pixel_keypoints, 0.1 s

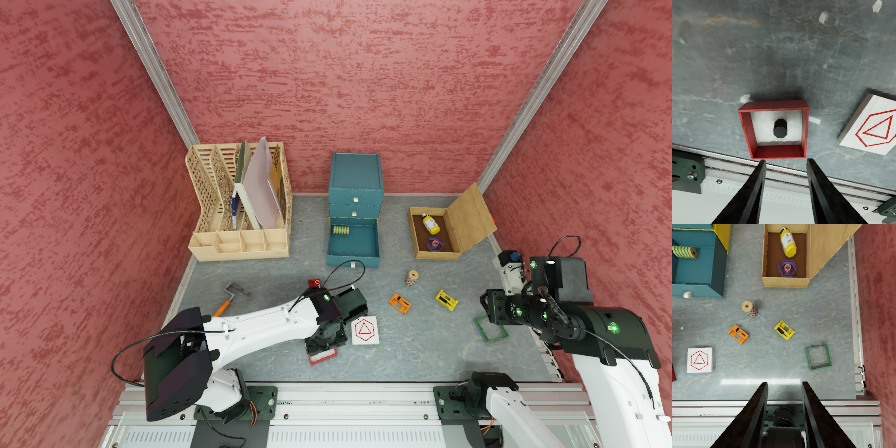R 363 180 585, -1 15 99, 100 -1 1, 34. L -30 321 680, -2 63 78, 95 -22 20, 44. Camera 799, 1 -63 -78

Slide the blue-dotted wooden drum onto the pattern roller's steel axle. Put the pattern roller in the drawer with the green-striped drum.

R695630500642615500667615500 L482657491494672491475683492
